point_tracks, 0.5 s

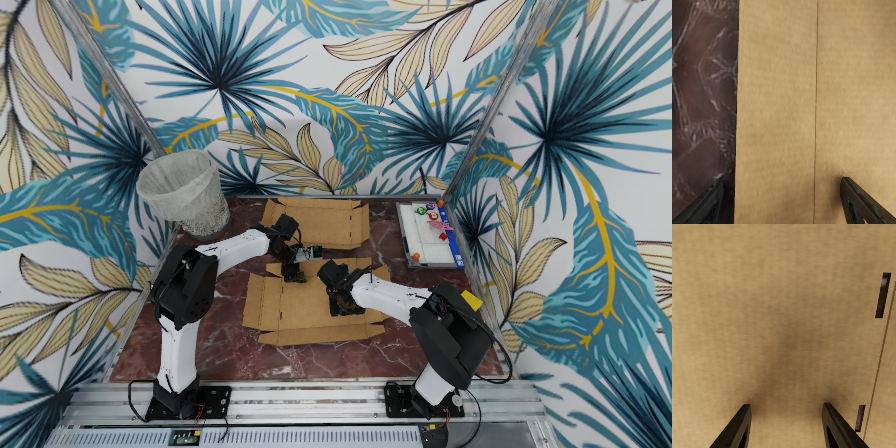R 30 267 788, -3 47 88, 100 -5 6, 51. L -115 161 871, 42 54 73, 9 78 -62, 83. Camera 798, 1 -62 -78
0: (347.9, 299.7, 0.682)
1: (334.2, 307.9, 0.786)
2: (356.3, 306.4, 0.790)
10: (284.3, 254.0, 0.783)
11: (303.6, 282.8, 0.839)
12: (303.5, 256.7, 0.903)

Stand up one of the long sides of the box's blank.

0: (348.5, 300.8, 0.688)
1: (335.9, 309.7, 0.791)
2: (357.5, 307.8, 0.794)
10: (283.5, 254.2, 0.766)
11: (303.0, 282.4, 0.825)
12: (303.0, 258.4, 0.883)
